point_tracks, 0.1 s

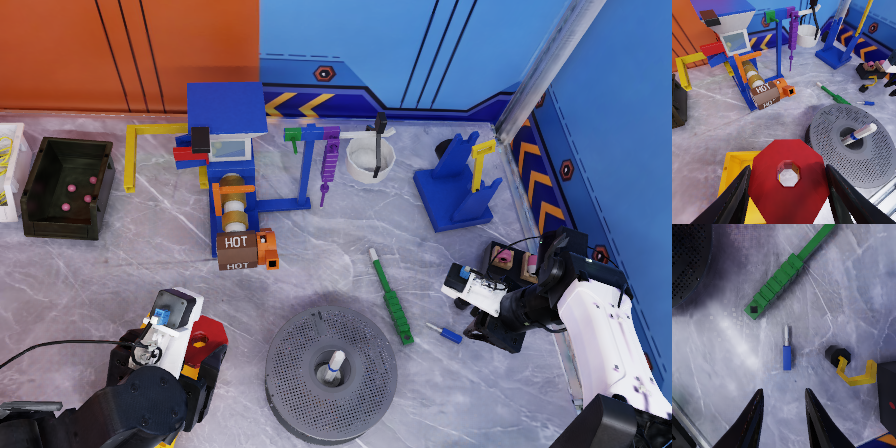R 227 163 823, -41 35 84, 46 -73 52, 36. L -166 141 590, 25 -33 91, 93 36 -12, 64. Camera 847, 14 -50 -85
0: (527.9, 308.7, 0.721)
1: (468.9, 338.1, 0.808)
2: (479.7, 309.6, 0.837)
10: (131.9, 412.5, 0.481)
11: (226.9, 357.5, 0.585)
12: (163.5, 329.9, 0.595)

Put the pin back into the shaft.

0: (533.1, 317.0, 0.742)
1: (473.9, 343.9, 0.828)
2: (483.0, 315.3, 0.857)
10: (168.7, 412.0, 0.493)
11: (255.7, 352.8, 0.592)
12: (204.0, 326.1, 0.601)
